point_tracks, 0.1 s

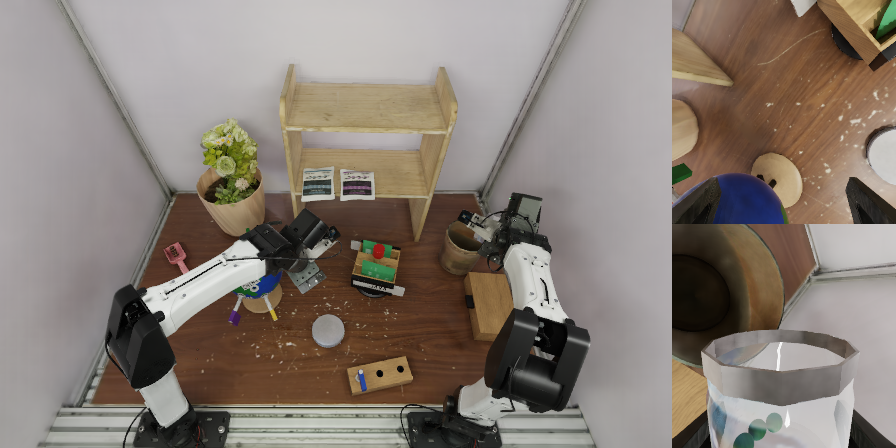R 430 31 872, 33 -2 95, 47 -87 -18, 78. L -84 98 839, 8 19 98, 58 79 -20, 93. Camera 883, 0 -64 -77
0: (508.2, 238.7, 0.758)
1: (490.6, 252.0, 0.880)
2: (511.3, 219.8, 0.863)
10: (292.8, 258.6, 0.722)
11: (315.4, 281.5, 0.828)
12: (290.3, 244.9, 0.851)

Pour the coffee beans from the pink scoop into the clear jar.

0: (503.7, 233.7, 0.759)
1: (493.7, 250.1, 0.873)
2: (508.6, 221.0, 0.864)
10: (283.0, 247.8, 0.711)
11: (310.4, 264.8, 0.823)
12: (279.9, 231.1, 0.837)
